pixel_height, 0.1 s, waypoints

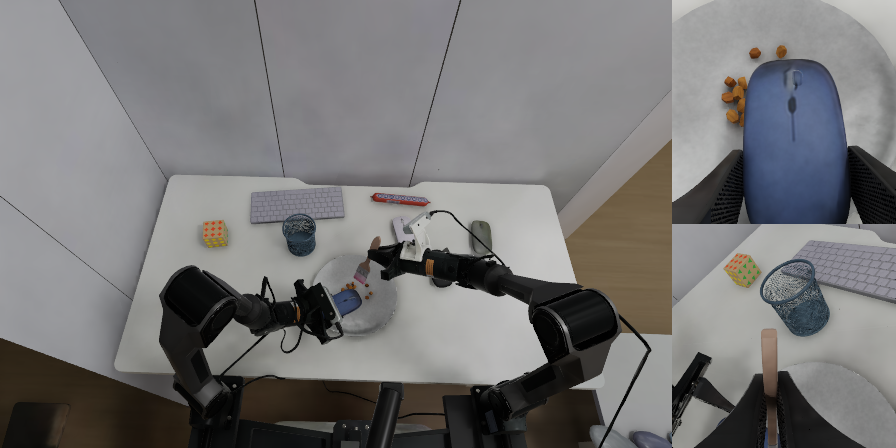R 92 838 410, -82 42 38, 56 46 69, 5. L -6 968 323, 65 69 32, 44 0 -90, 56. Camera 1029, 0 86 50, 100 0 0

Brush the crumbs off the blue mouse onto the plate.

R375253196500499501495 L332308061501499500459
